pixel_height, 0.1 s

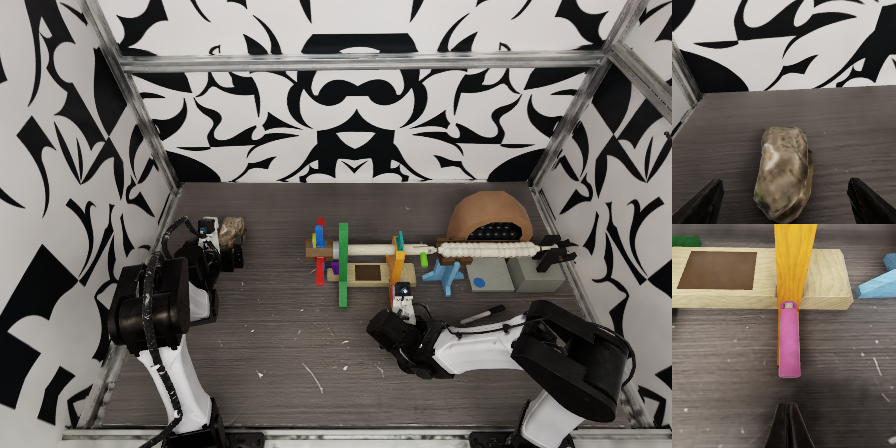R 142 854 401, 0 67 74, 100 -1 1, 0. L -299 793 597, 4 24 97, 100 3 -5, 89. Camera 882, 0 78 63, 100 0 0

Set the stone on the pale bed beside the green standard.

R397319028500500500500 L222245066498499497501
